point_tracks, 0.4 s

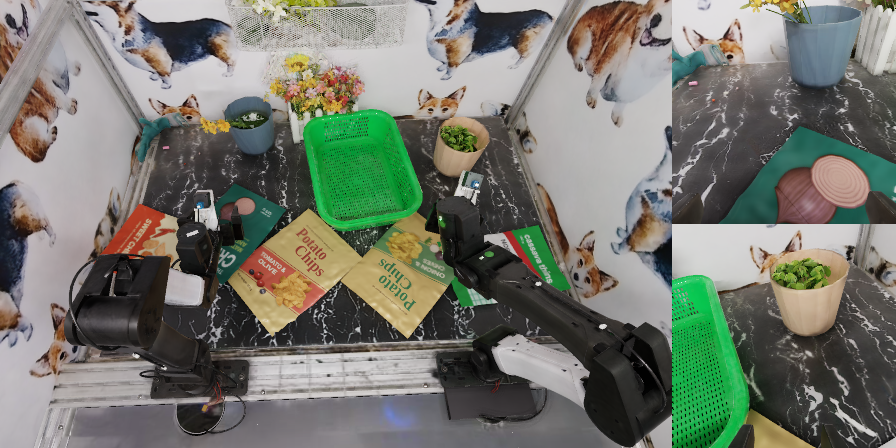R 255 -48 835, 16 -56 81, 97 25 -2, 40. L -294 -31 911, -8 -69 72, 100 -3 8, 93. Camera 868, 0 -51 -86
0: (455.0, 233.7, 0.737)
1: (436.8, 199.0, 0.835)
2: (462.9, 205.7, 0.834)
10: (207.6, 247.3, 0.825)
11: (239.2, 210.4, 0.916)
12: (191.8, 211.8, 0.906)

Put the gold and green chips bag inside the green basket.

0: (421.9, 243.9, 0.735)
1: (414.7, 232.6, 0.857)
2: (438.4, 245.4, 0.842)
